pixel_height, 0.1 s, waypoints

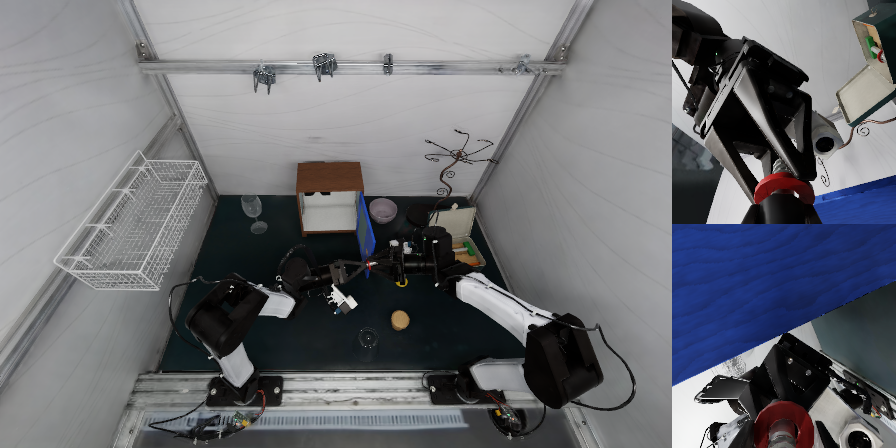R 111 667 410, -94 28 17, 20 90 -40, 33. L 78 671 405, 97 -12 23, -2 85 53, 24. Camera 883, 1 77 64, 100 -1 0

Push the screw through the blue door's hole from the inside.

R372265212499500499489 L360266207499499501476
